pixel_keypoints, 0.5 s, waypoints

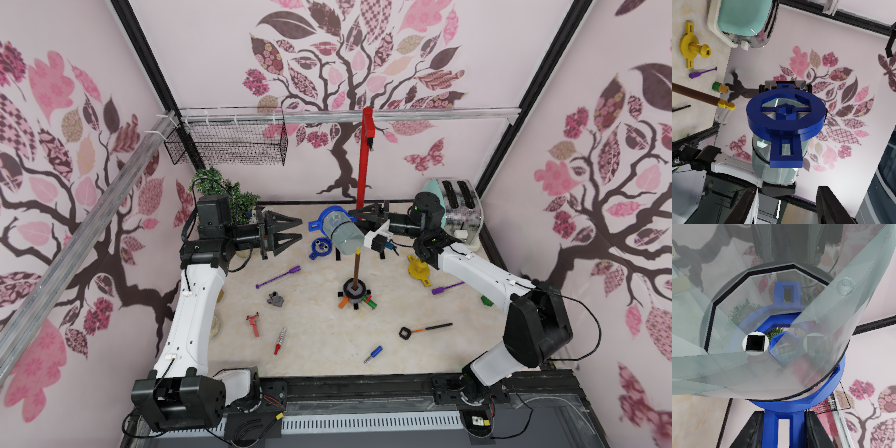R 44 -15 715, -98 -14 12, 6 -85 -53, 24. L -96 14 652, 94 -13 32, 6 -84 -54, 36. Camera 894, -1 -65 -76

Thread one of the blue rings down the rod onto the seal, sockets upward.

R563498484517497486517487507 L409520499460492498461525504
